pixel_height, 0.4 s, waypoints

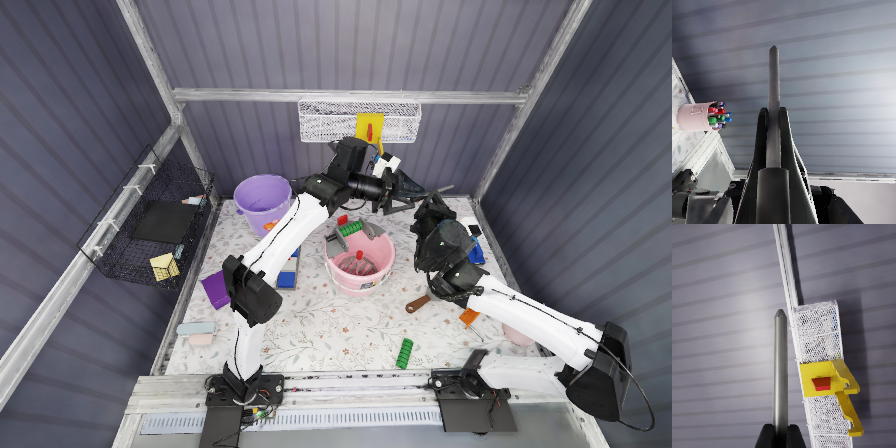R 239 464 483, 23 -11 97, -19 97 16, 8. L 187 453 463, 98 20 -6, 19 -97 -17, 53. Camera 878, 1 76 64, 100 -1 0

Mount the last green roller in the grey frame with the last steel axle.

R433195414500500500492 L415197423500497500501
